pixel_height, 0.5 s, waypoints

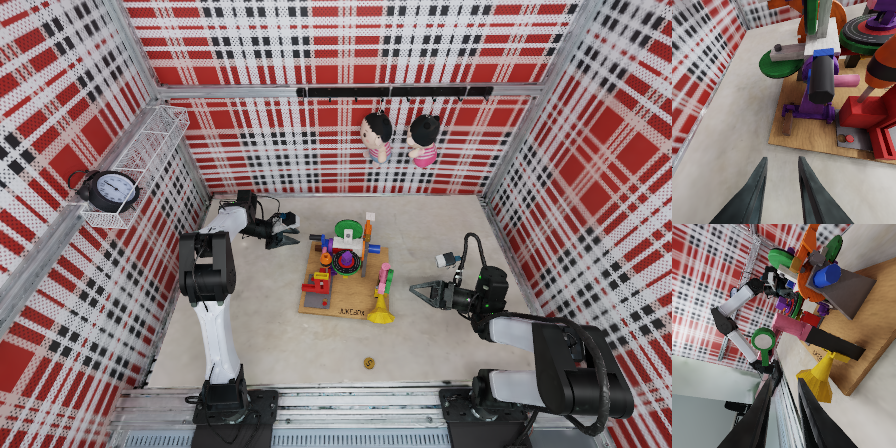R 208 719 372, -96 9 28, 20 90 38, 29. L -133 762 583, 82 56 16, 5 20 -98, 34. Camera 880, 0 77 64, 100 0 0

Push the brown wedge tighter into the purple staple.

R403295175510497510501 L301243060496498479500
